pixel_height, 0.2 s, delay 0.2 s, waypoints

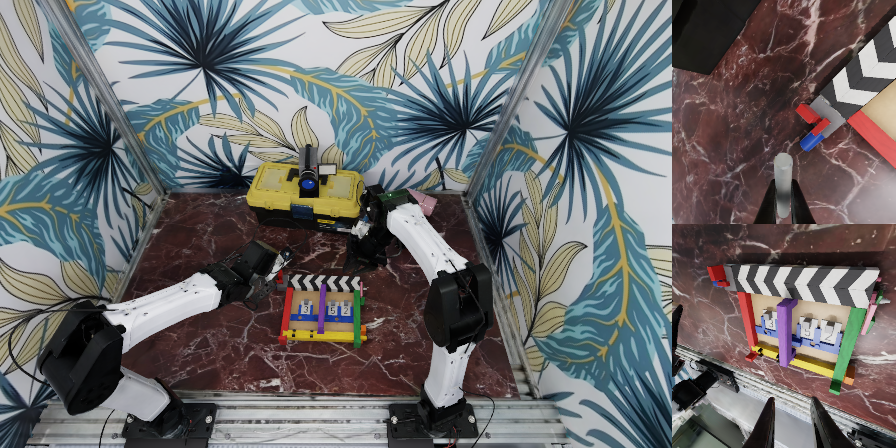R 49 722 421, -45 88 -16, 89 45 -4, 23. L -188 784 438, 2 81 59, 63 45 -64, 9. Camera 898, 1 79 62, 100 -2 0

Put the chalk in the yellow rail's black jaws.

R351270176500499499501 L275297103470529518491
